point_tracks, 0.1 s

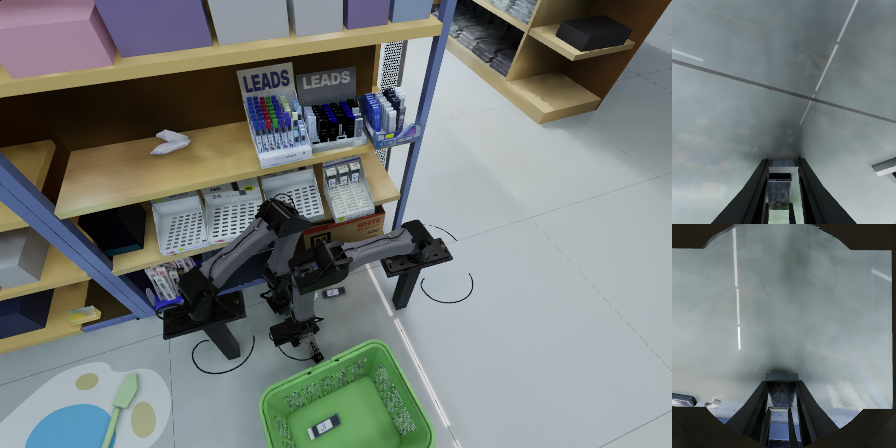R -124 388 1188, -13 42 90, -82 47 -34, 32. L -180 319 1246, 7 66 75, 81 -48 34, 31. Camera 1191, 0 -62 -79
0: (302.4, 328.7, 1.080)
1: (307.1, 329.4, 1.197)
2: (294.7, 337.8, 1.179)
10: (281.2, 293.5, 1.156)
11: (293.3, 305.9, 1.255)
12: (281.4, 313.7, 1.237)

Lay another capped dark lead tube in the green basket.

0: (307.2, 328.9, 1.095)
1: (309.6, 332.6, 1.205)
2: (304.9, 335.9, 1.199)
10: (280.6, 295.3, 1.151)
11: (288.8, 310.8, 1.243)
12: (284.1, 313.8, 1.235)
